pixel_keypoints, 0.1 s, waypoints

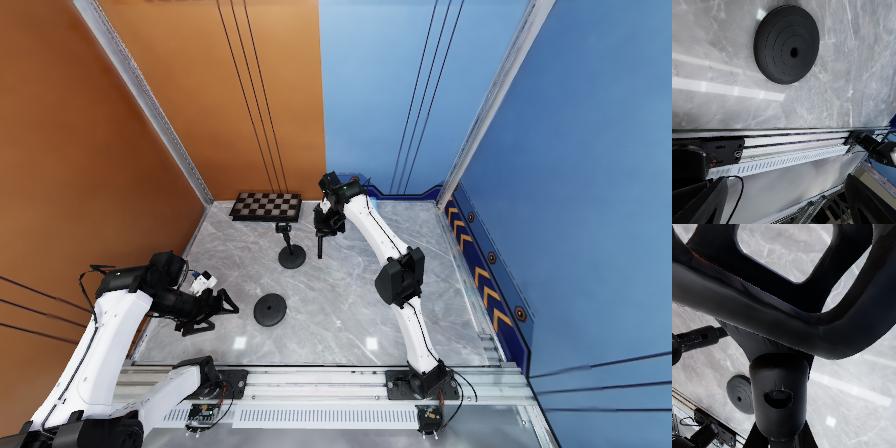R -54 34 771, -43 50 75, 90 18 39, 16. L -306 253 595, 49 55 68, 82 -56 -14, 85. Camera 796, 0 -64 -77

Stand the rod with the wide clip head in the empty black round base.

R494484464472506460476507459 L344620501403624499372655501
